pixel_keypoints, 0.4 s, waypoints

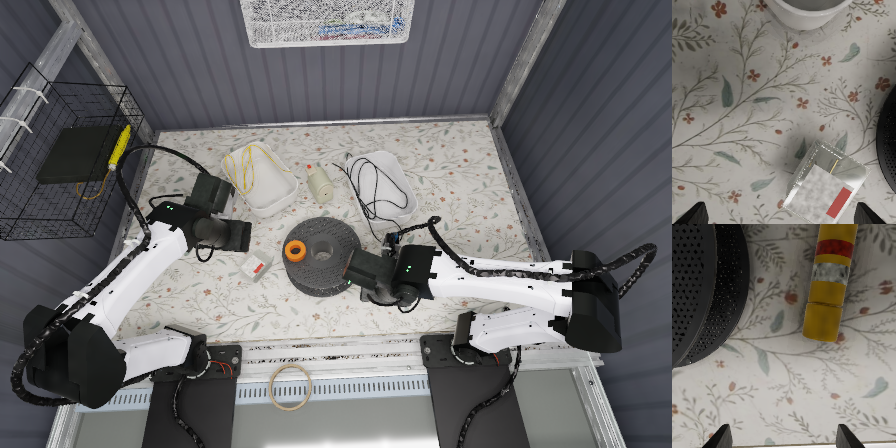R 98 148 809, -8 23 97, 99 15 5, 53. L -245 34 847, 6 15 99, 100 7 -7, 76. Camera 871, -1 -51 -86

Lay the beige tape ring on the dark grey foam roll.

R536609463509631452540633457 L370509497414520494372513501
